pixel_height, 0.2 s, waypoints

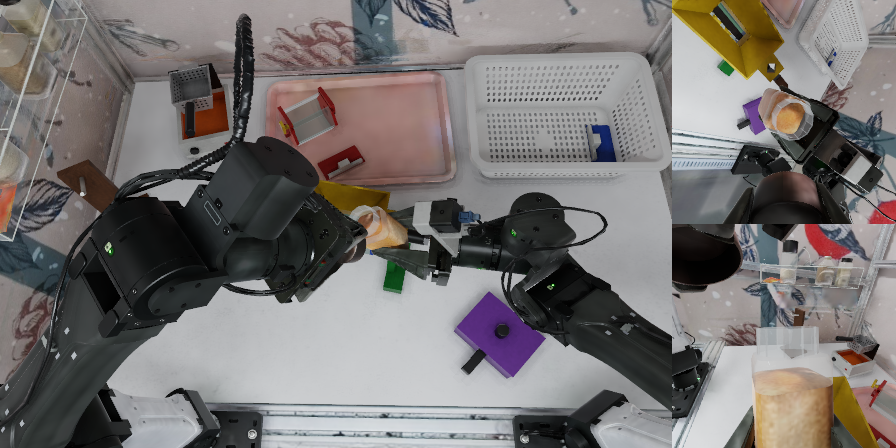R 12 611 250, -98 4 18, 17 -9 98, 40. L -32 517 201, 54 78 31, 62 -62 48, 41. Camera 905, -8 91 40, 100 8 0

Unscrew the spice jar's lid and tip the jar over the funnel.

R396240297538500491460 L346245388501500501459
